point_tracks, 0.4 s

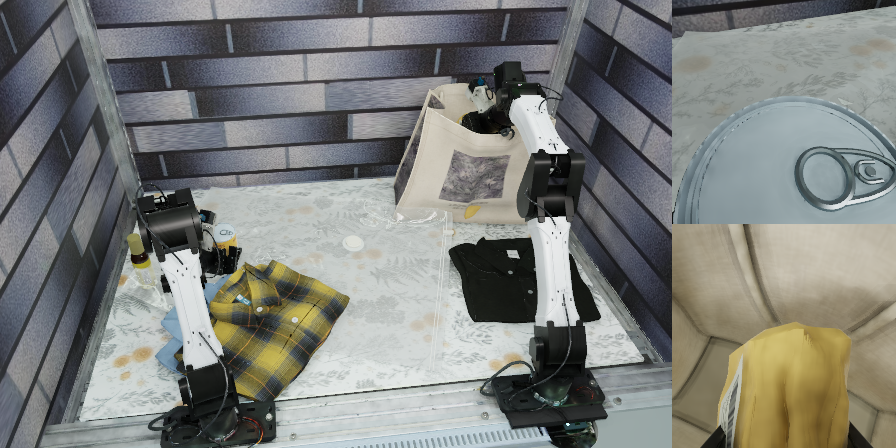R 348 -230 1310, -23 15 96, 94 -20 26, 55. L -285 60 1273, 26 -25 93, 96 17 -22, 94. Camera 874, 0 -77 -64
0: (497.6, 117.3, 1.194)
1: (459.5, 136.2, 1.300)
2: (485.2, 131.7, 1.319)
10: (196.3, 263.7, 1.161)
11: (242.2, 252.2, 1.260)
12: (200.3, 244.0, 1.285)

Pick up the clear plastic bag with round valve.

0: (505.3, 94.7, 1.124)
1: (472.5, 106.9, 1.238)
2: (485.3, 105.2, 1.245)
10: (197.5, 263.7, 1.164)
11: (243.4, 252.3, 1.264)
12: (201.6, 244.0, 1.289)
